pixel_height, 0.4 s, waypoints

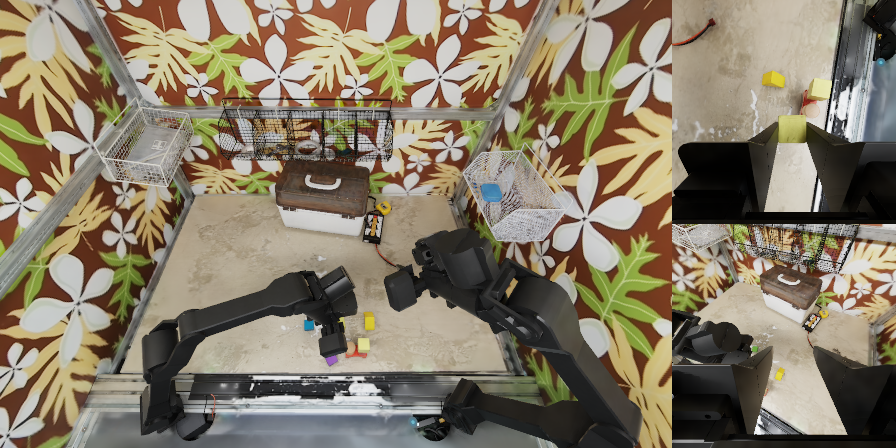R 151 493 293, -34 63 70, 90 1 43, 47. L 6 742 264, 38 92 7, 17 0 -98, 27. Camera 881, 0 78 63, 100 0 0

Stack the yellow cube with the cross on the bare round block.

R411264387500500500499 L351339134500521500493
